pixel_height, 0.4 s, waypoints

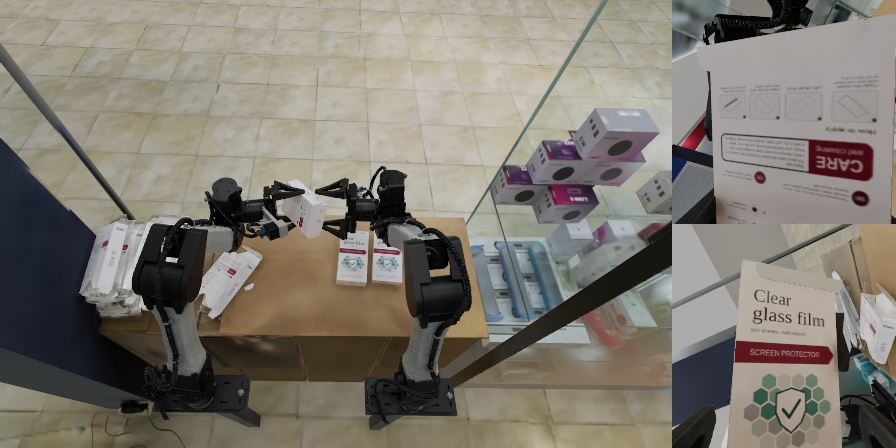R -20 749 523, -100 7 7, 4 92 -39, 93. L -70 763 539, 99 2 15, 5 91 -41, 77. Camera 943, 2 84 54, 100 -2 0

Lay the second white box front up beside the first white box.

R310212193497502500501 L301206181500500500498
